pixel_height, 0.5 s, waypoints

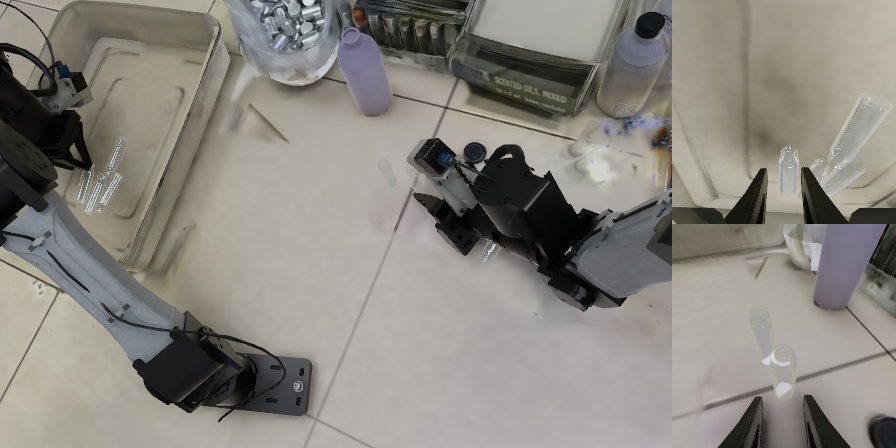R -56 673 276, -68 45 57, 64 0 77, 33. L -598 661 372, -1 98 -18, 99 -1 -14, 28. Camera 696, -25 91 32, 97 26 0

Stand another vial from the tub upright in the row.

R492190086490516495501 L079163036500501500499
